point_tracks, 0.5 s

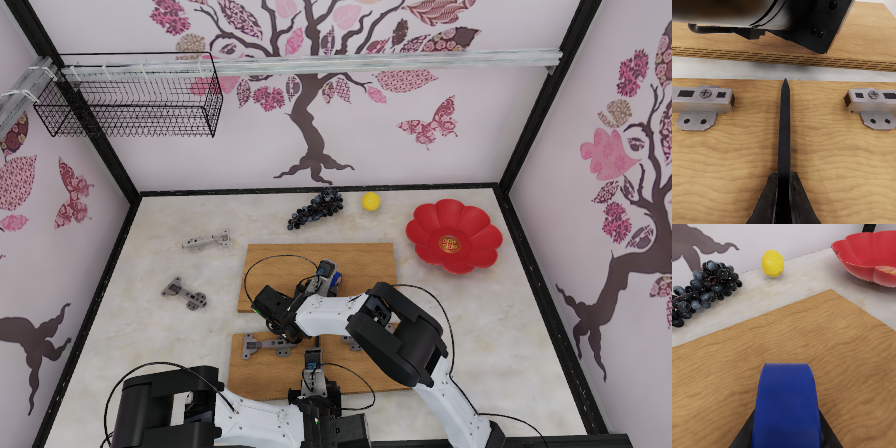R -15 149 959, 41 -38 83, 88 39 -25, 30. L -41 323 845, 0 -33 94, 100 -4 -1, 8. Camera 891, -1 -63 -77
0: (306.7, 312.8, 0.859)
1: (320.8, 280.7, 0.965)
2: (338.7, 289.6, 0.952)
10: (314.2, 418.4, 0.732)
11: (323.3, 373.7, 0.845)
12: (310.4, 374.3, 0.845)

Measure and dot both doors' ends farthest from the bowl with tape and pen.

0: (309.9, 315.1, 0.858)
1: (330.6, 285.2, 0.959)
2: (337.8, 288.5, 0.953)
10: (313.7, 418.3, 0.735)
11: (320.1, 372.9, 0.847)
12: (310.9, 373.2, 0.847)
